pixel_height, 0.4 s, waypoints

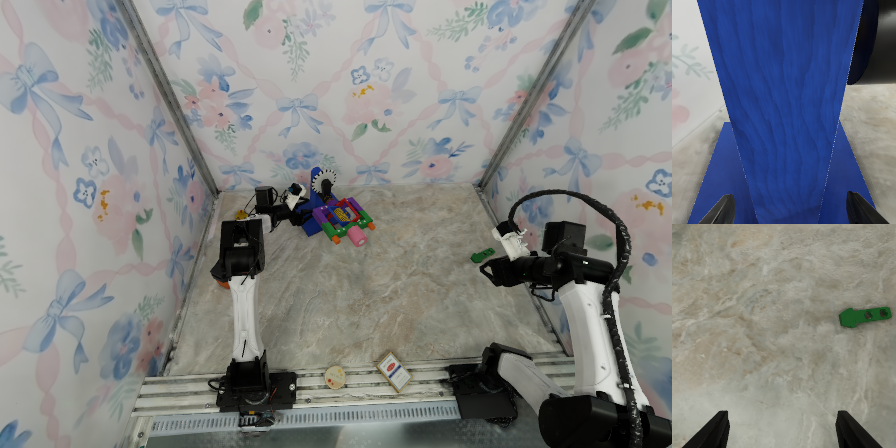R 425 644 370, -16 82 54, 96 0 29, 63. L -94 786 706, 83 27 49, 51 0 -86, 65. Camera 859, 1 78 62, 100 -1 0

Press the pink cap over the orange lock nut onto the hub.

R495266216500500500501 L314205071500499499501
